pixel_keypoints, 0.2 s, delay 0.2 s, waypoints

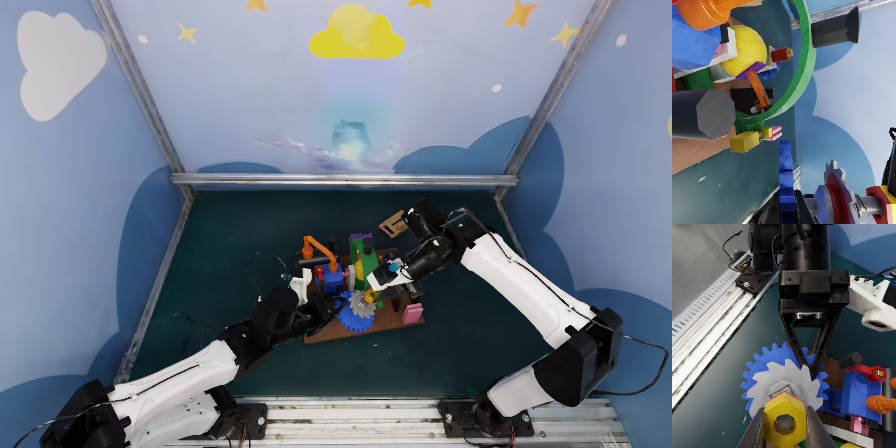R 82 148 694, -74 59 32, -46 -79 40, 25. L 11 184 753, 79 -17 59, 40 -59 -70, 8. Camera 879, 2 -64 -77

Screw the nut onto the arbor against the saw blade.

R584558503542613508534594500 L461645501506615505502620497
